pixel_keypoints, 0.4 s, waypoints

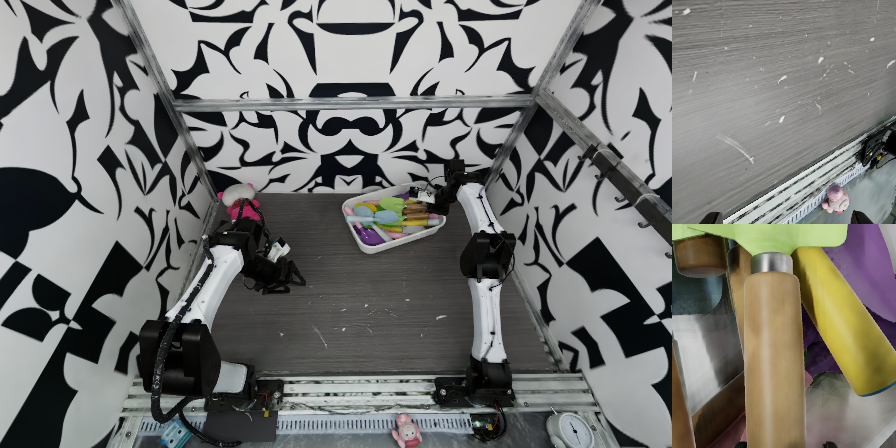R 348 -64 1066, -20 25 95, 24 -92 29, 35. L -116 169 776, 64 49 60, 77 -41 -49, 60. Camera 884, 0 -63 -78

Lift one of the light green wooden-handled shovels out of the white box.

R608457500588486498590462501 L423566501467586504449597498
